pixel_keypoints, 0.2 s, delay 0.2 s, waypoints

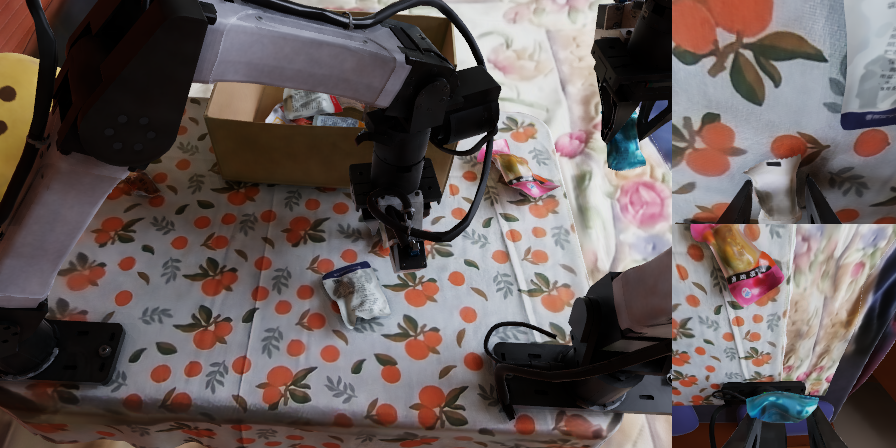R 305 -100 535, 8 64 76, 100 -7 -5, 30. L 69 0 667, -1 58 81, -99 10 -8, 35. Camera 557, 0 -58 -81

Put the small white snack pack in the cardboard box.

R837196500765360499809355500 L560414512532508510566503510
